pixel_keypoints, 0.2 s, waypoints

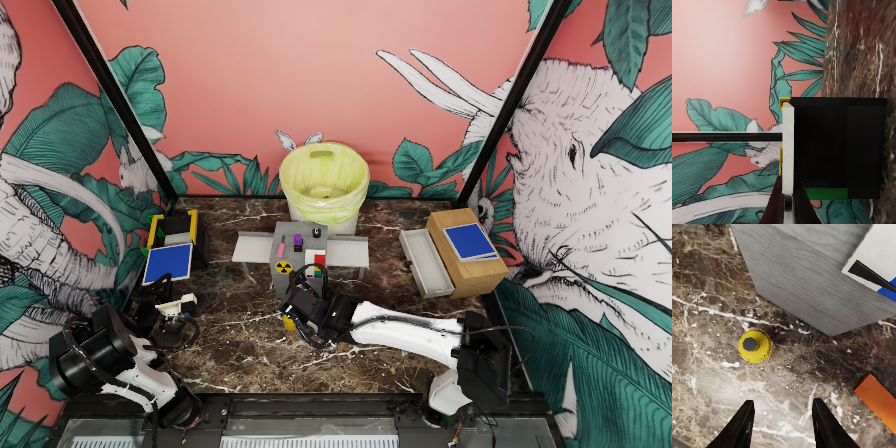R -69 233 793, -28 15 95, 87 -38 32, 42. L -466 150 846, 14 -75 64, -2 65 76, 6. Camera 904, 3 -63 -77

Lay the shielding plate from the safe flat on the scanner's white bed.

R515643476488640479511621482 L308647482333587481330582488
